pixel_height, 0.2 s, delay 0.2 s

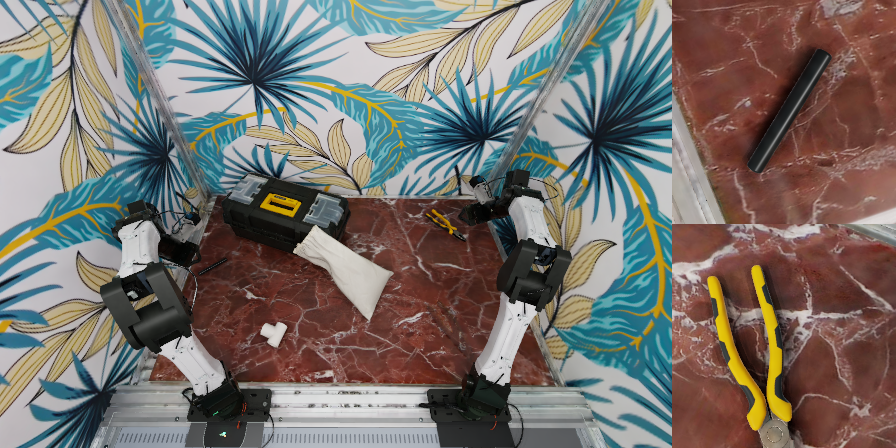R 475 739 651, -20 82 54, 92 -2 38, 74. L -424 738 467, 11 94 32, 94 1 -34, 46. Camera 868, 1 78 63, 100 -2 0

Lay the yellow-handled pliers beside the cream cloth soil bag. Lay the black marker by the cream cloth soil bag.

R469216126496495503499 L191257130498501499499
